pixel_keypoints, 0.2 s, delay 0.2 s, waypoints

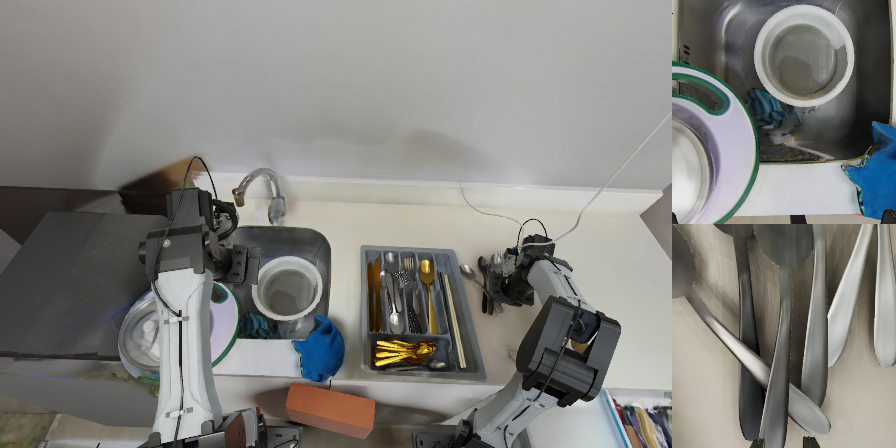R 446 201 907, 5 45 89, 97 20 -16, 19. L -211 88 669, 0 23 97, 100 4 -1, 92. Camera 877, 3 -63 -78

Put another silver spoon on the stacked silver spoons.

R680591502650606503668613503 L375554500424567500369563500
